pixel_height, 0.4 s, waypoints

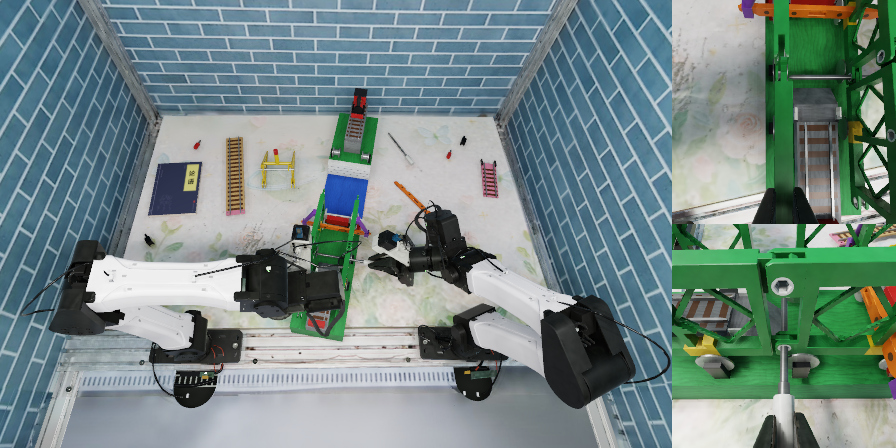R 109 792 344, -85 50 14, 17 2 99, 12. L -54 711 269, 12 85 51, 98 -3 -18, 11. Camera 890, 2 87 49, 100 -2 0

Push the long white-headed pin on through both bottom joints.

R374263098501501500488 L300281179500500500489
